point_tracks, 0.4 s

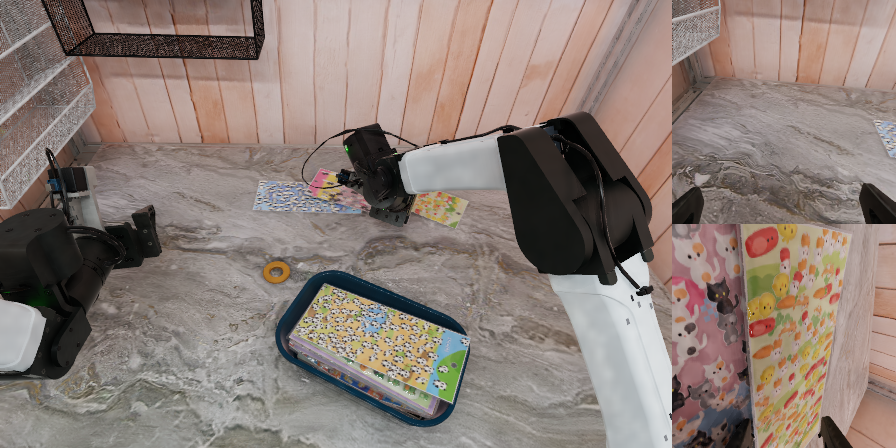R 134 -51 779, 34 1 94, 33 -94 -11, 39. L -323 -12 579, -12 -55 83, 99 -10 7, 91. Camera 534, 4 -71 -70
0: (390.3, 193.5, 0.666)
1: (398.1, 212.5, 0.782)
2: (408.3, 184.5, 0.775)
10: (84.0, 267.7, 0.480)
11: (156.1, 211.8, 0.583)
12: (78.6, 219.4, 0.575)

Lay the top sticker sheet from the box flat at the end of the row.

0: (386.8, 176.6, 0.579)
1: (395.8, 203.4, 0.694)
2: (407.3, 171.3, 0.690)
10: (84.0, 267.7, 0.480)
11: (156.2, 211.8, 0.583)
12: (78.6, 219.3, 0.575)
